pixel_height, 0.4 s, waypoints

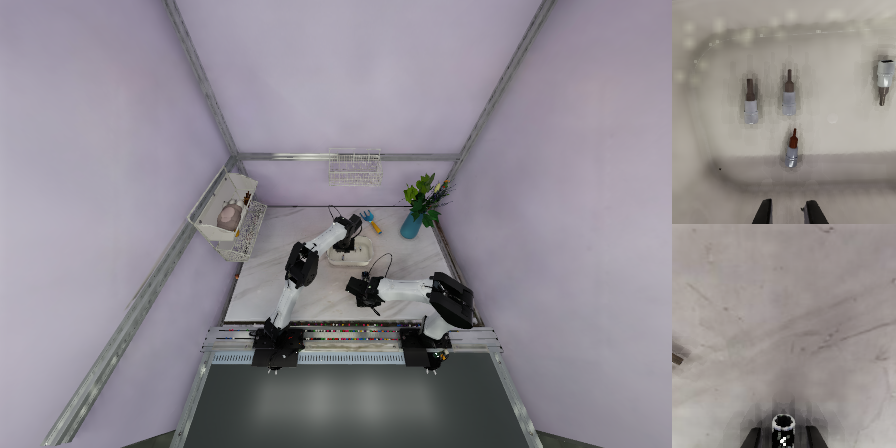R 144 905 280, 3 98 20, 100 -4 5, 23. L 39 840 508, -2 99 13, 100 3 -8, 18. Camera 919, 0 77 63, 100 0 0

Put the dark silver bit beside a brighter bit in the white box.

R365300012500500502501 L344247114502501496499
